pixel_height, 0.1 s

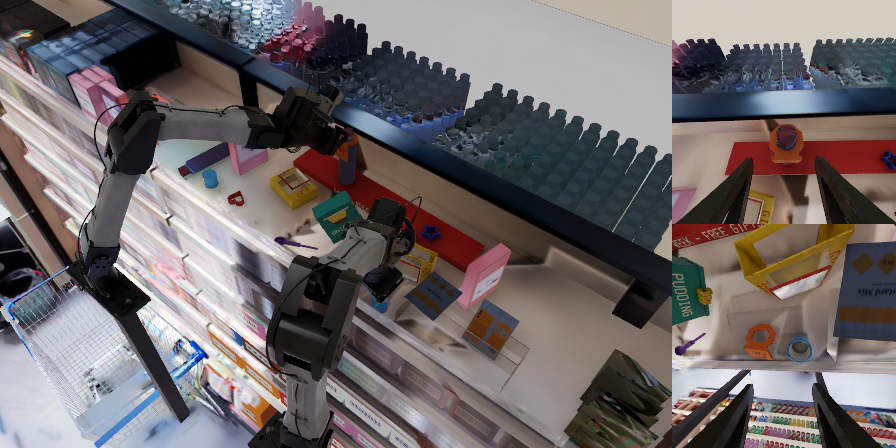R 75 916 637, 5 95 31, 71 19 -68, 62. L -5 811 996, 57 49 66, 76 0 -66, 64. Camera 1023, 0 75 66, 100 0 0

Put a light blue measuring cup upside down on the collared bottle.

R378286098487499485501 L334132213500500500501
